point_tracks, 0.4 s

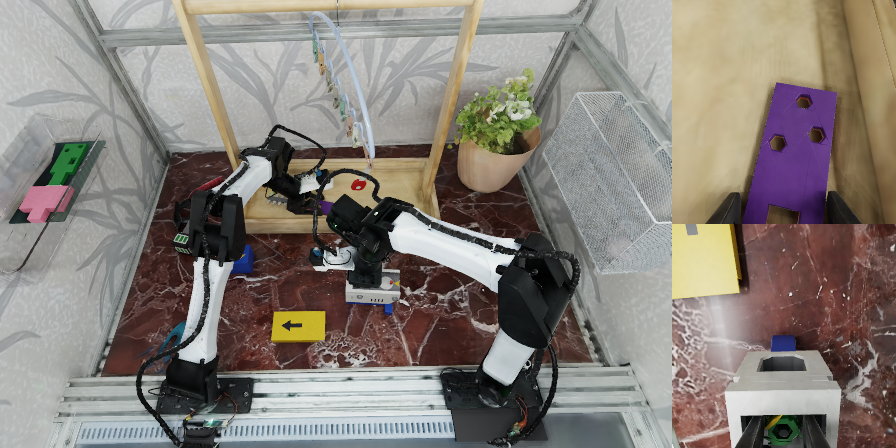R 50 122 821, -14 54 83, 9 -83 55, 21. L -47 -54 1048, 71 41 57, -3 83 -56, 49. Camera 867, -3 -56 -83
0: (370.0, 253.3, 0.721)
1: (357.9, 287.3, 0.809)
2: (358.9, 270.4, 0.832)
10: (286.1, 185.1, 0.979)
11: (318.7, 214.8, 1.028)
12: (320.1, 195.3, 1.067)

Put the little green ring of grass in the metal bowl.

0: (381.6, 243.7, 0.690)
1: (366.7, 278.0, 0.782)
2: (369.1, 262.5, 0.802)
10: (285.4, 187.6, 0.974)
11: (319.2, 206.0, 1.045)
12: (317.6, 198.4, 1.061)
